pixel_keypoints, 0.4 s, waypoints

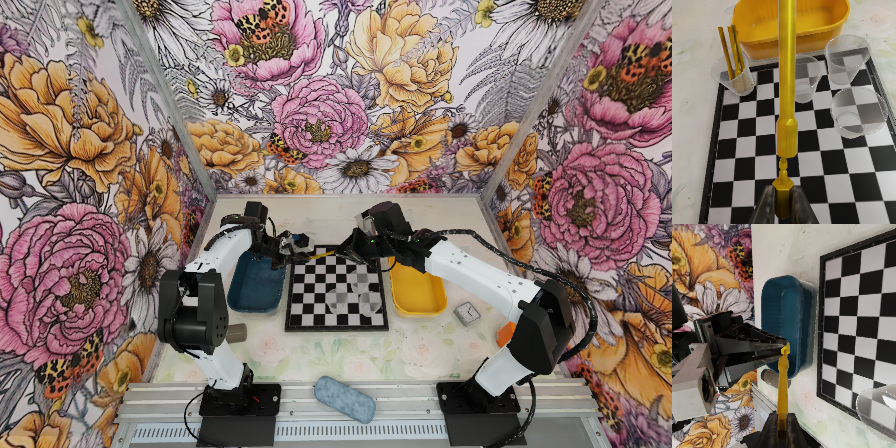R 9 73 772, -77 16 62, 60 51 61, 6. L -89 100 836, 79 33 52, -4 87 -48, 12. Camera 879, 1 -64 -77

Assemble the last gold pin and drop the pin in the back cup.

R541533500502538503505543497 L432533493470556497470547490
